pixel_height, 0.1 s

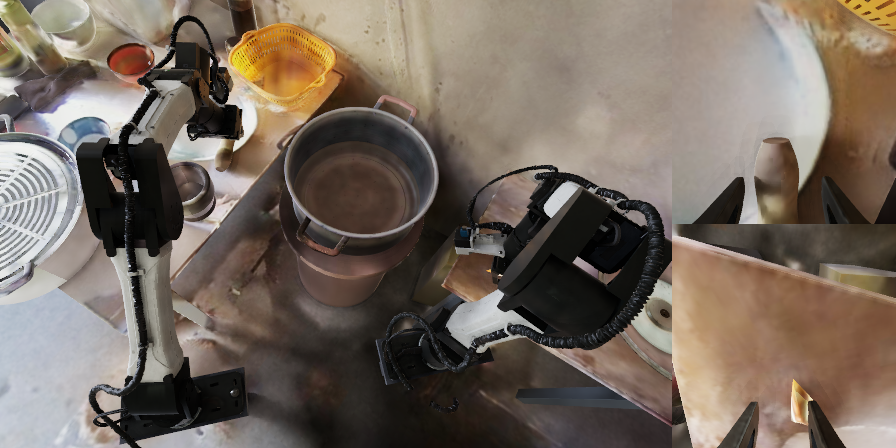R 369 704 224, 1 99 -17, 35 15 92, 34. L -214 690 549, 15 92 38, 99 -11 -13, 55. Camera 727, 5 91 42, 100 -5 0

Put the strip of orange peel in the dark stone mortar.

R500271014503499498499 L228133021502496502499
